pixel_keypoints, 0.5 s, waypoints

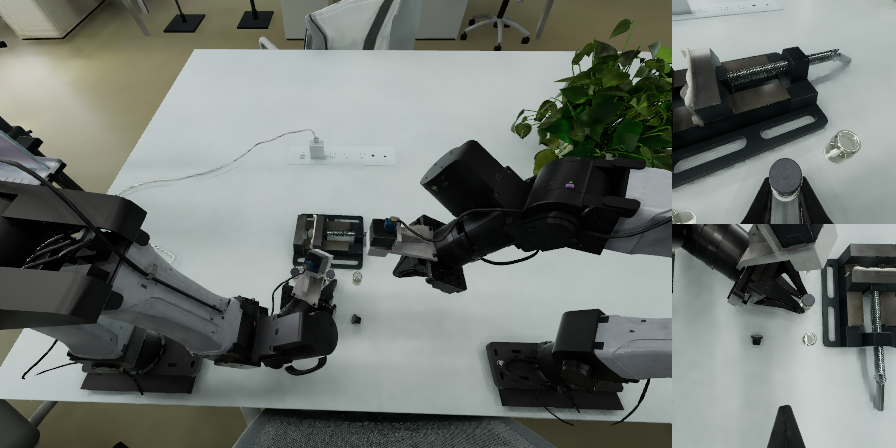R 104 78 461, -51 47 72, 4 -83 56, 0. L -16 118 576, 43 -37 82, 89 35 -31, 20. Camera 563, -1 -56 -83

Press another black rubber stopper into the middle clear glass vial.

R626525500 L459646513494591519483582509
